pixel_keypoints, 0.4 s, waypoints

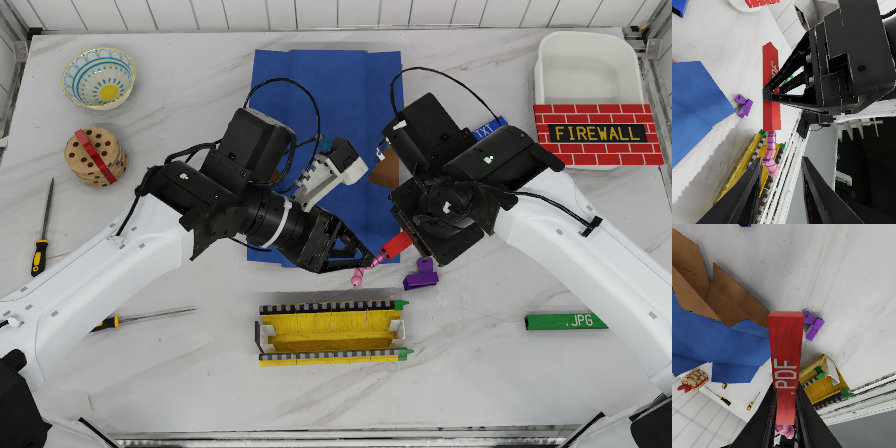R 102 9 739, -14 22 96, 59 80 -10, 19. L 23 35 703, 82 35 45, 38 24 -89, 41. Camera 846, 0 -40 -91

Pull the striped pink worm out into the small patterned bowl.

R610475500574501499584520501 L445501523540563524515541527
